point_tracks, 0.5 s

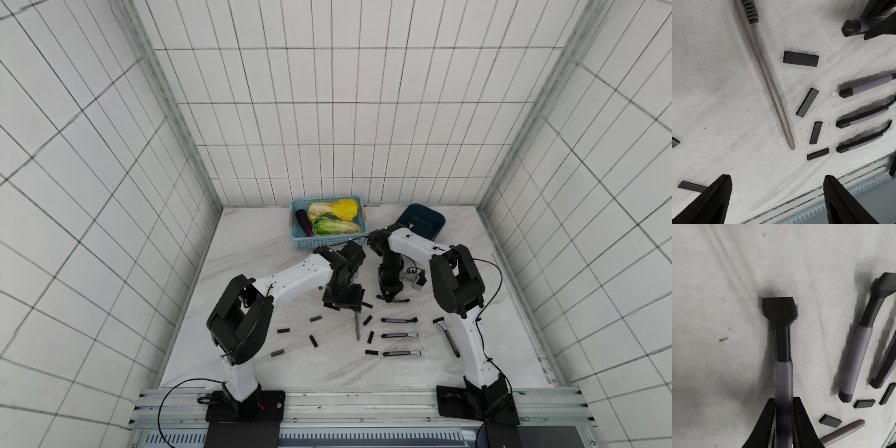R 175 246 932, 2 89 45, 1 45 -89, 12. L 39 251 835, 27 69 67, 92 1 -39, 62. Camera 892, -1 -65 -76
0: (390.9, 268.1, 0.878)
1: (387.5, 294.3, 0.947)
2: (389.3, 300.9, 0.918)
10: (338.5, 286.1, 0.755)
11: (362.2, 309.8, 0.819)
12: (336.5, 306.2, 0.851)

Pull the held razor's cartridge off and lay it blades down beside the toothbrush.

0: (391.3, 271.0, 0.878)
1: (390.2, 300.1, 0.934)
2: (391.3, 304.0, 0.915)
10: (338.5, 286.1, 0.754)
11: (362.4, 309.7, 0.819)
12: (336.5, 306.1, 0.851)
